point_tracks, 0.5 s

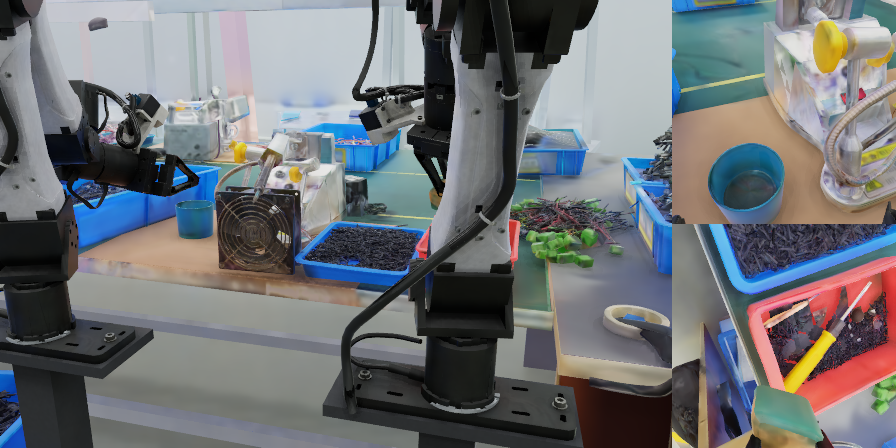R 139 -51 751, 9 79 61, 50 -56 66, 22. L -266 -76 974, 56 9 82, 81 15 -57, 92. Camera 313, 0 -96 -28
0: (450.0, 94.8, 0.678)
1: (440.9, 191.9, 0.737)
2: (453.6, 174.7, 0.764)
10: (107.0, 164.0, 0.875)
11: (194.9, 180.9, 0.942)
12: (150.0, 173.4, 1.006)

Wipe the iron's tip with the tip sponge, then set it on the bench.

0: (508.0, 95.7, 0.692)
1: (492.5, 189.7, 0.751)
2: (500.1, 183.4, 0.763)
10: (107.0, 163.9, 0.875)
11: (194.9, 180.7, 0.942)
12: (150.0, 173.3, 1.006)
